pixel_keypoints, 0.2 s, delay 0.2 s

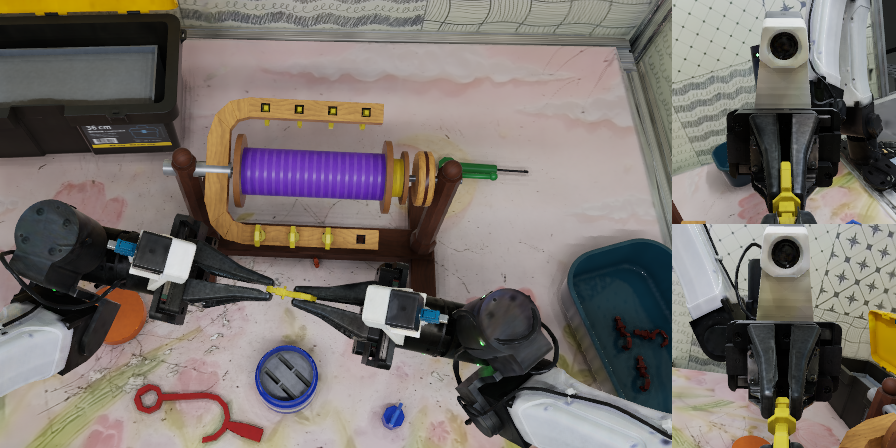R -29 73 627, -97 -22 -12, 20 -96 20, 5. L -75 61 618, 98 19 -12, -21 96 -21, 6. Camera 843, 4 -43 -90

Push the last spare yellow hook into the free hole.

R587648500469625499474595498 L308558500415644493431545507
